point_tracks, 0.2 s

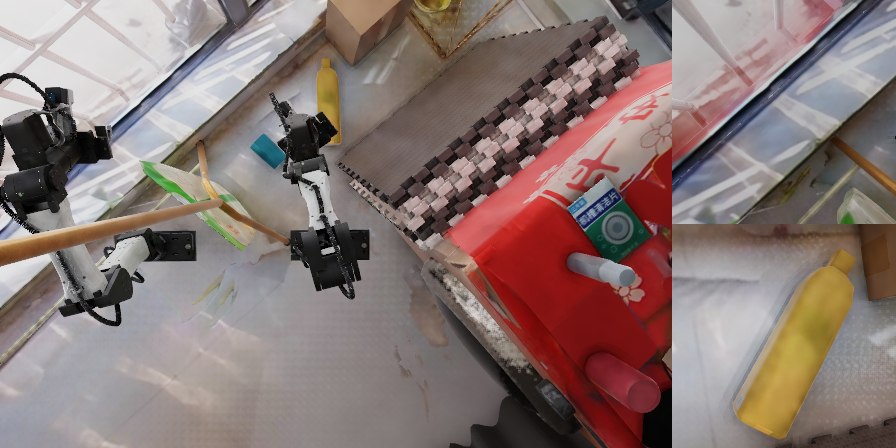R -74 -250 1392, -4 -57 82, 81 -50 -31, 94. L -510 -190 1093, -2 -54 84, 100 -1 2, 93. Camera 852, 3 7 -100
0: (307.2, 148.1, 1.293)
1: (290.2, 138.9, 1.409)
2: (325.2, 114.7, 1.374)
10: (59.6, 155.7, 0.992)
11: (112.2, 130.2, 1.094)
12: (55.8, 130.4, 1.092)

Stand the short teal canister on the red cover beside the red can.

0: (298.2, 144.7, 1.317)
1: (280.6, 139.6, 1.434)
2: (314.7, 114.5, 1.406)
10: (59.5, 155.7, 0.991)
11: (112.4, 130.2, 1.094)
12: (55.7, 130.5, 1.092)
